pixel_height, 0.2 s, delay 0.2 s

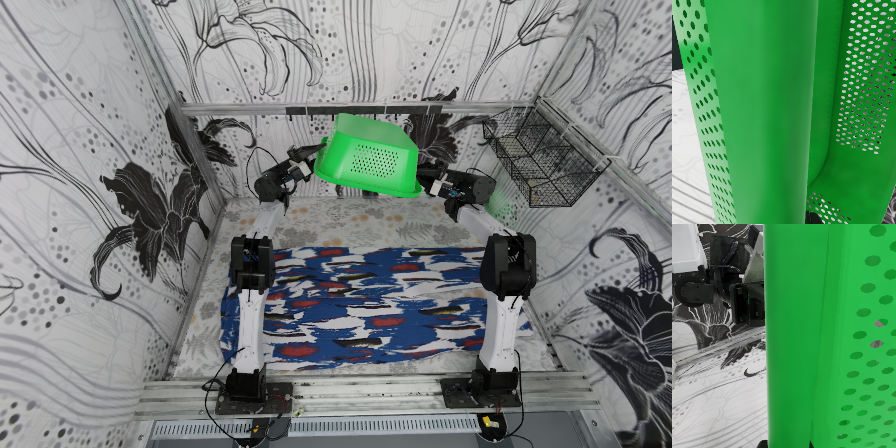R 206 505 600, -98 -18 8, 20 -92 34, 14. L -34 460 639, 88 -44 16, 47 82 -32, 20. Camera 879, 0 78 63, 100 0 0

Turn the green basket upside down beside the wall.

R407171371497501501486 L322150417498500501480
